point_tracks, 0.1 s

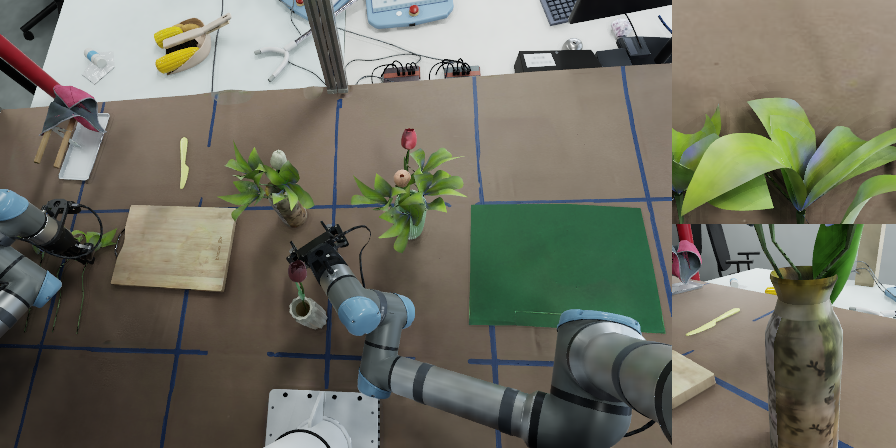R -73 23 1081, -40 -54 74, 84 -55 6, 88. L -708 101 1216, 10 47 88, 99 1 -12, 21. Camera 1093, -15 -33 -93
0: (325.4, 261.7, 0.992)
1: (289.2, 244.8, 1.078)
2: (325.0, 221.4, 1.084)
10: (58.7, 241.4, 1.111)
11: (93.7, 259.8, 1.214)
12: (80.4, 259.5, 1.219)

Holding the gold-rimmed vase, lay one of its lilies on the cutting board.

0: (325.4, 261.8, 0.992)
1: (289.2, 244.8, 1.078)
2: (325.0, 221.4, 1.084)
10: (54.1, 239.5, 1.096)
11: (89.9, 258.3, 1.198)
12: (76.7, 258.1, 1.203)
